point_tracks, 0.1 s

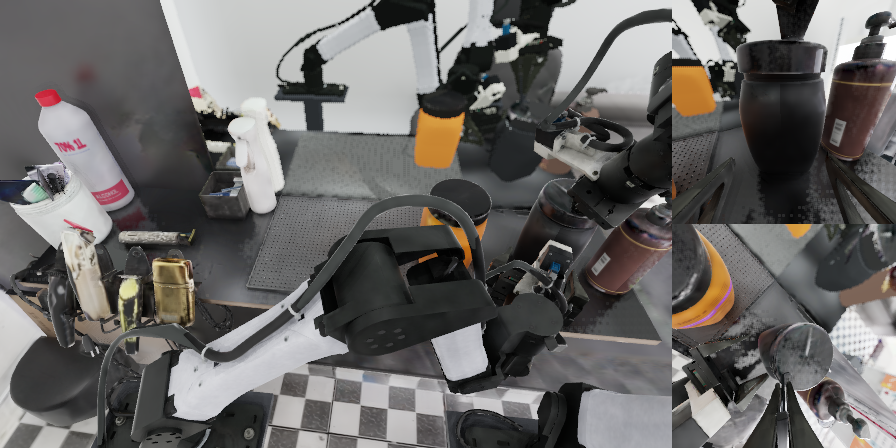R 345 -27 498, 11 24 96, 77 -64 7, 5. L 335 68 584, 55 -62 55, 83 39 -40, 91. Camera 539, -4 -69 -72
0: (643.0, 172.0, 0.382)
1: (575.0, 210.2, 0.497)
2: (587.7, 199.1, 0.499)
10: (519.5, 321.4, 0.518)
11: (575.8, 280.3, 0.562)
12: (504.7, 251.0, 0.606)

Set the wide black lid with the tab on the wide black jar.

0: (640.7, 174.4, 0.385)
1: (574.0, 212.7, 0.499)
2: (585.6, 202.5, 0.501)
10: (519.5, 321.4, 0.518)
11: (576.2, 280.4, 0.562)
12: (504.4, 250.9, 0.606)
